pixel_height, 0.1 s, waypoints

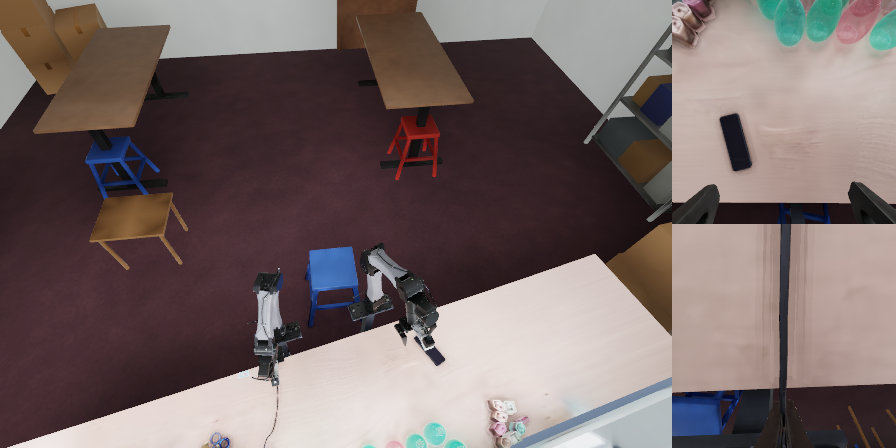R -276 1570 410, -4 100 6, -96 -3 -28, 3. L 300 1287 418, 16 88 -45, -95 0 -32, 92. Camera 1597, 0 81 59, 100 0 0

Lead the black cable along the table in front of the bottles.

R273355075507502499497
